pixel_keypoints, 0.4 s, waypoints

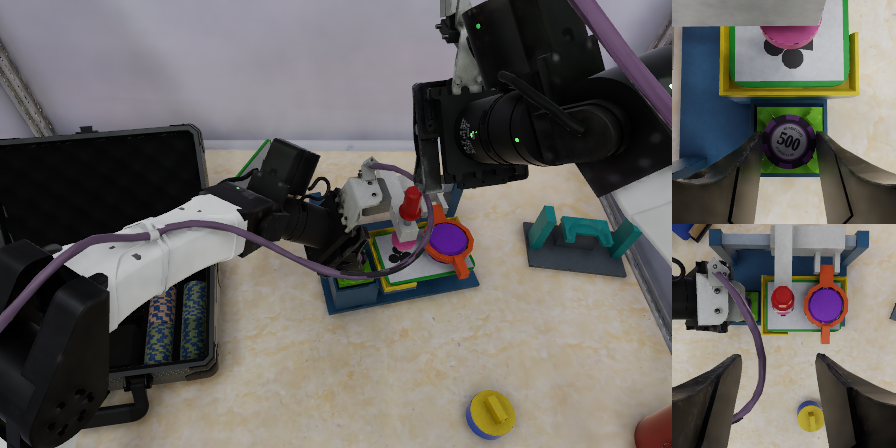R 120 -61 516, -19 -14 97, 97 -15 17, 53. L 28 47 727, 76 23 60, 23 77 -59, 38. Camera 719, 2 -61 -79

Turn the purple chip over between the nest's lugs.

R666423500579424501636411499 L453530513519561528515545496
